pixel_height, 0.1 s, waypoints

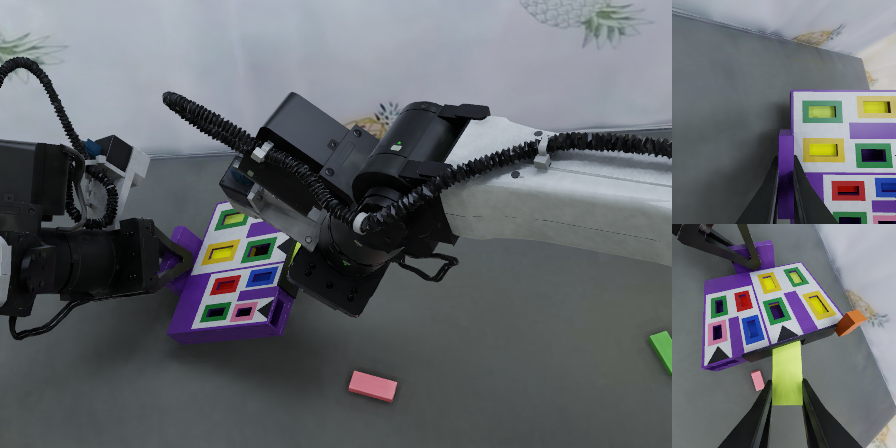R -1 672 438, -18 91 37, 47 -25 84, 28. L -156 751 491, 61 66 43, 79 -57 -23, 12. Camera 808, 0 81 58, 100 0 0

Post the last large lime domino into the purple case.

R323272132484500479472 L177260057500499500488
